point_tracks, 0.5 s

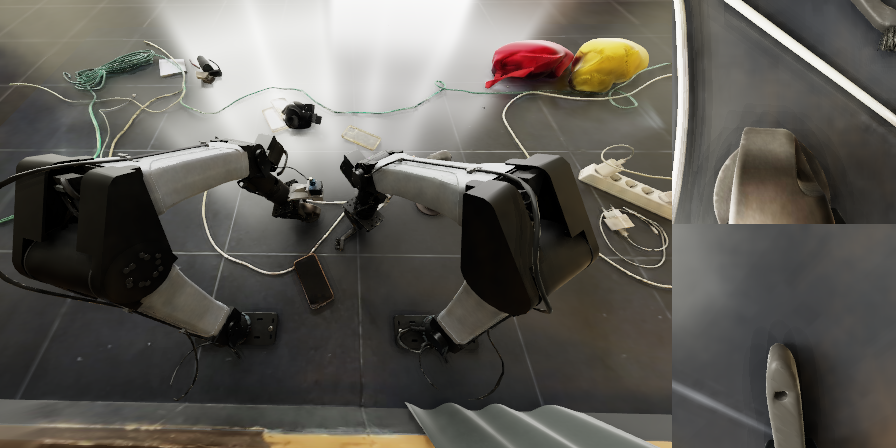R 66 7 582, -9 48 87, 65 69 -31, 12. L -94 -34 565, 51 42 75, -4 88 -46, 37. Camera 553, -1 -39 -92
0: (366.6, 204.2, 0.477)
1: (353.9, 222.7, 0.587)
2: (361.1, 230.0, 0.577)
10: (274.7, 190.5, 0.475)
11: (303.6, 220.9, 0.552)
12: (305.9, 204.7, 0.578)

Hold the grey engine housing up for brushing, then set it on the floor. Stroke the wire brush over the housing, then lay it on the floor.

0: (366.2, 204.5, 0.477)
1: (350.6, 220.0, 0.591)
2: (364.1, 233.4, 0.573)
10: (275.7, 195.0, 0.492)
11: (302.5, 229.7, 0.558)
12: (306.0, 205.0, 0.603)
